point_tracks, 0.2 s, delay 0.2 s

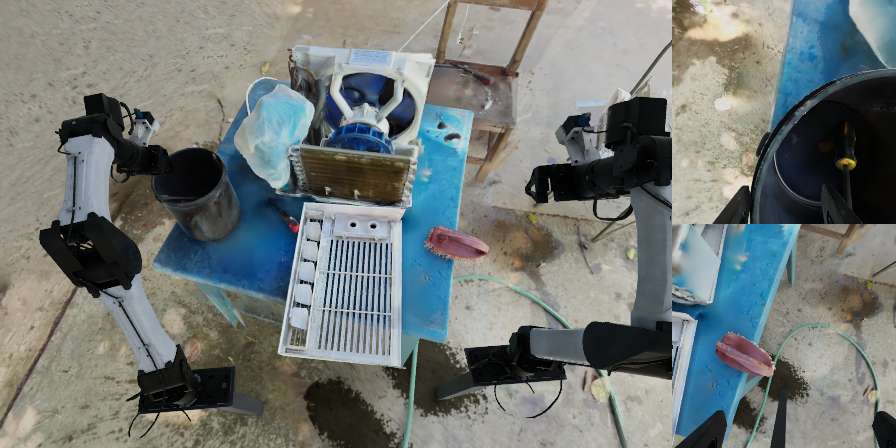R 429 -72 697, -1 4 100, 100 -6 1, 95. L -443 -139 899, 10 11 99, 99 1 -11, 48. Camera 882, -3 -51 -86
0: (600.4, 177.3, 0.577)
1: (525.4, 189.4, 0.696)
2: (583.2, 185.8, 0.697)
10: (128.8, 154.4, 0.780)
11: (173.7, 169.0, 0.895)
12: (148.5, 169.0, 0.902)

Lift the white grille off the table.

0: (600.4, 177.3, 0.577)
1: (525.3, 189.4, 0.696)
2: (583.1, 185.8, 0.697)
10: (135.4, 163.8, 0.817)
11: (174.8, 182.5, 0.932)
12: (149.6, 181.8, 0.935)
